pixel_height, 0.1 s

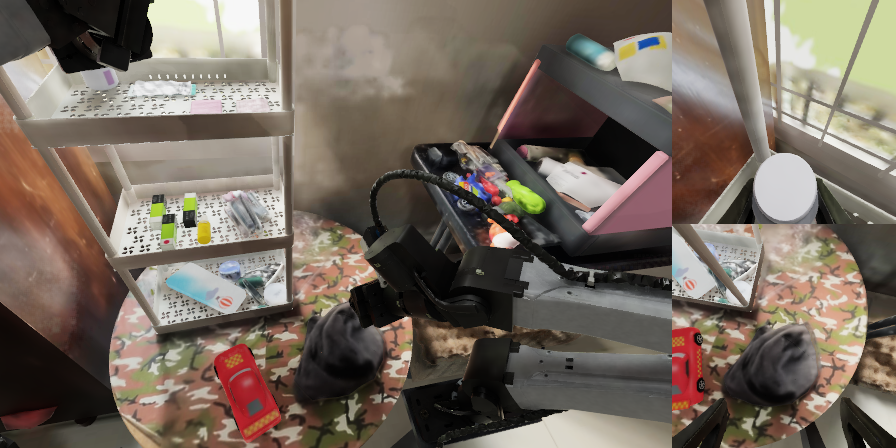R 119 493 304, -25 83 50, 90 1 44, 80. L -321 183 482, -65 35 67, 72 -1 70, 41. Camera 745, 7 72 69, 99 -10 0

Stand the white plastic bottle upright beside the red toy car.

R374295251500500500501 L076027590513496512496
